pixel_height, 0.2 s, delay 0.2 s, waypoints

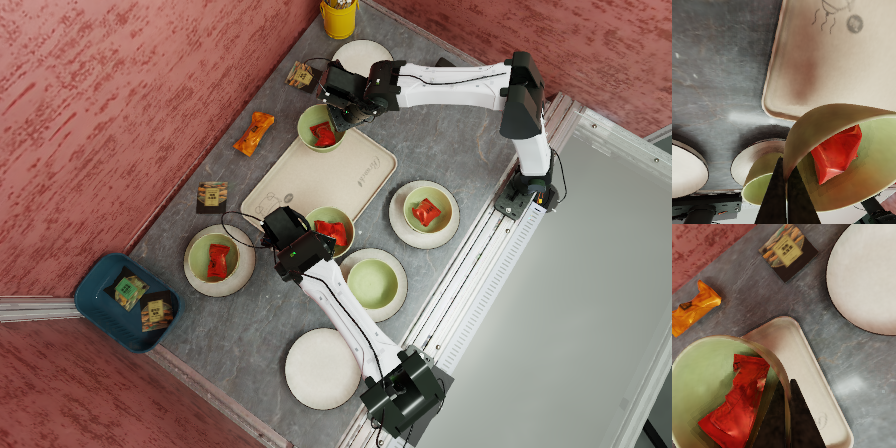R 10 827 439, -29 91 29, 88 14 45, 8. L -38 808 91, 9 99 14, 33 -17 93, 6. Camera 930, 0 98 20, 100 0 0

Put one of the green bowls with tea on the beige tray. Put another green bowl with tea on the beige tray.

R334132059501502500492 L317238067500498504494
